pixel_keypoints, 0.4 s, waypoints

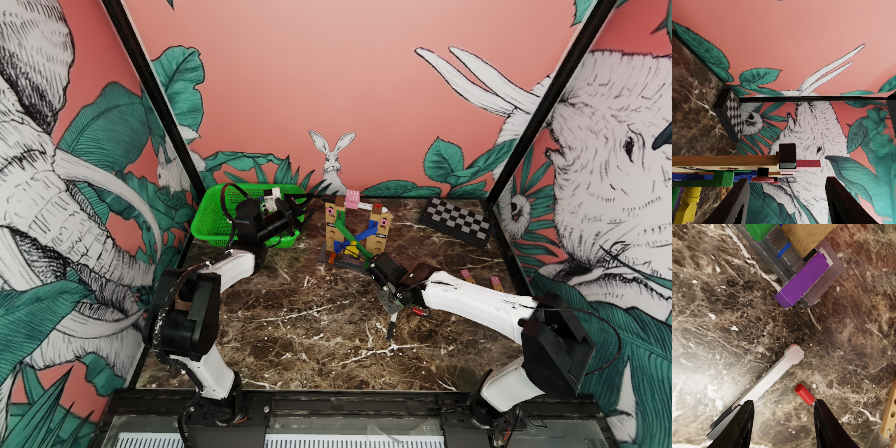R 170 199 846, 9 24 97, 84 -54 5, 43. L -71 -55 831, 78 -48 40, 1 -64 -77, 55. Camera 879, 1 -64 -77

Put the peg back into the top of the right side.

R569598516560631491574601510 L437501502474454497475485505
